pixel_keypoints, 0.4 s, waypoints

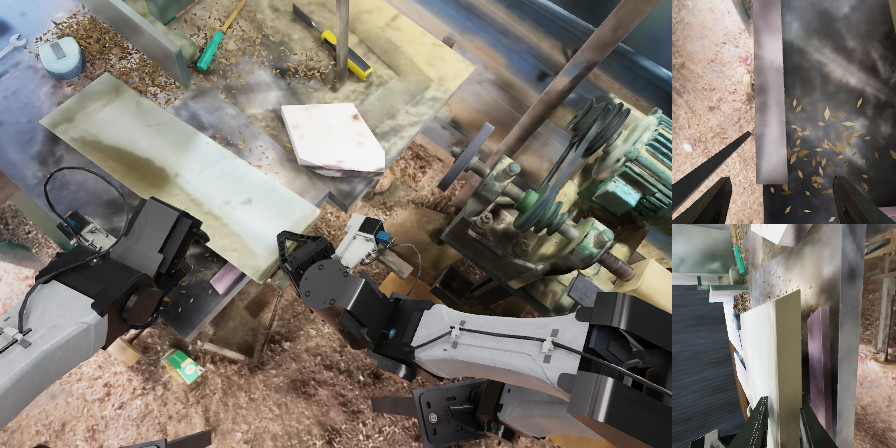R -69 27 674, -57 -51 65, 24 65 72, 22. L -273 77 658, -36 2 93, 66 -70 27, 73. Camera 729, 9 -35 -93

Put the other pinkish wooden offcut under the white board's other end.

R499604500448517503455540497 L306607564330561554279633548
